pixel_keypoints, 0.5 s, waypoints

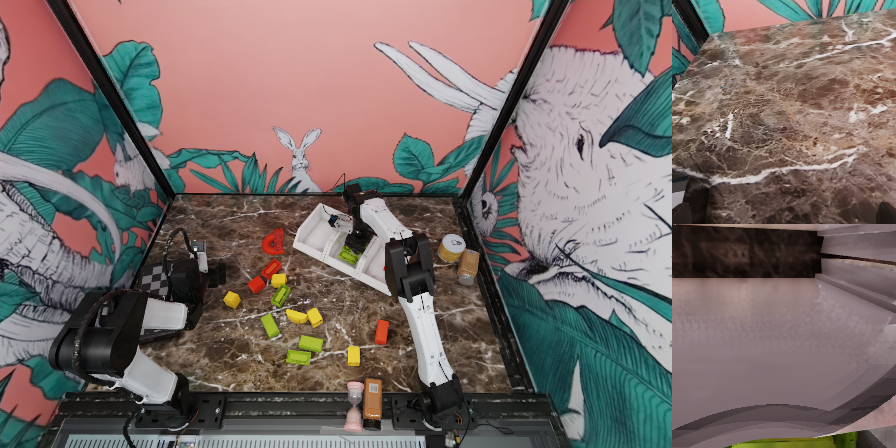R 84 70 1040, 5 53 85, 49 -75 44, 62. L -404 116 940, -21 -42 88, 97 3 25, 91. Camera 887, 1 -63 -77

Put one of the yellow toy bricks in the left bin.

R528495474518539478531506482 L362592500
